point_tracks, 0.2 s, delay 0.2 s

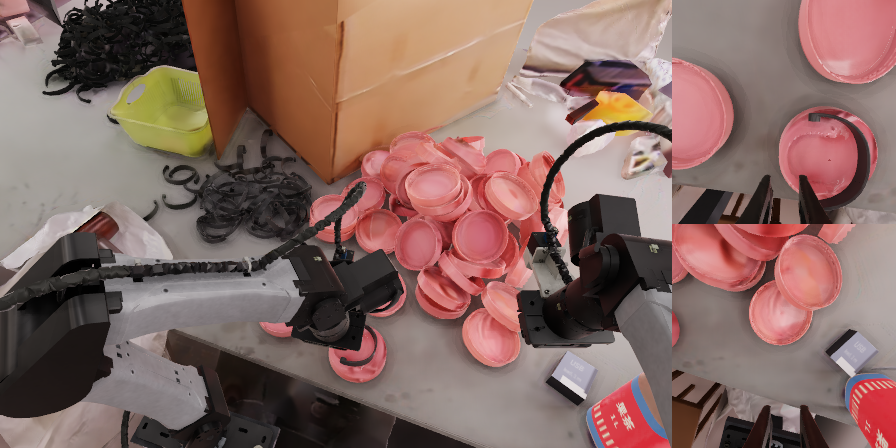R 274 148 591, -1 44 90, 100 0 1, 21. L -4 173 697, 6 38 92, 98 17 -13, 21. Camera 717, 0 -64 -77
0: (580.5, 308.7, 0.483)
1: (520.4, 331.8, 0.591)
2: (550.5, 331.7, 0.591)
10: (327.7, 317.5, 0.586)
11: (345.8, 333.5, 0.694)
12: (321.1, 328.5, 0.699)

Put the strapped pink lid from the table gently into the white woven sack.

0: (580.5, 308.6, 0.483)
1: (520.3, 331.9, 0.591)
2: (550.6, 331.7, 0.591)
10: (328.2, 328.7, 0.612)
11: (345.9, 343.1, 0.719)
12: (321.5, 338.1, 0.725)
